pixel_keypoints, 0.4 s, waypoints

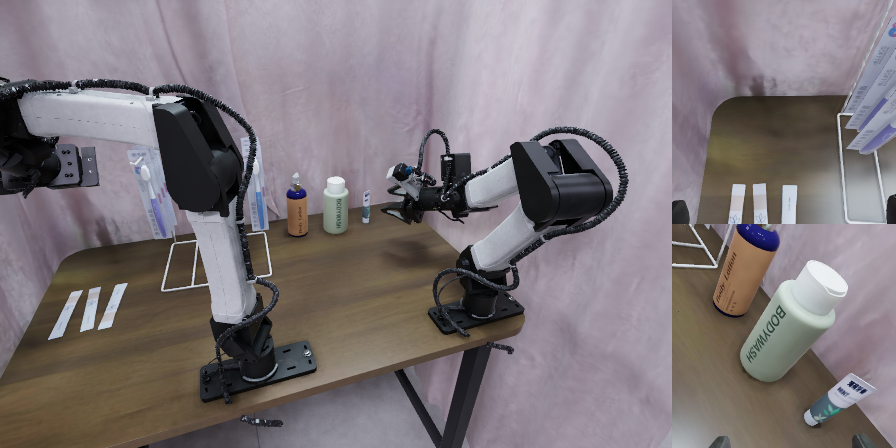R 135 -60 932, -80 -1 60, 35 -81 46, 56. L -489 -83 661, -27 9 96, 95 -14 28, 94. Camera 559, 0 -86 -50

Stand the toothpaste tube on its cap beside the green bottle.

R599458497549476496556445493 L196406500
